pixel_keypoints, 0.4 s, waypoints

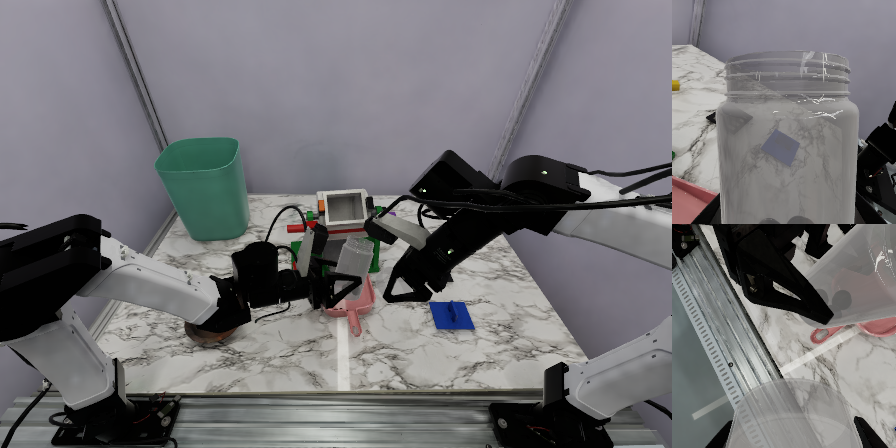R 102 103 487, -53 62 57, 49 -33 81, 62. L 26 103 587, 94 -12 31, 33 23 -92, 63. Camera 636, 1 -77 -64

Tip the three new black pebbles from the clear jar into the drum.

R611536515553616523566584503 L468545444524514540509528486
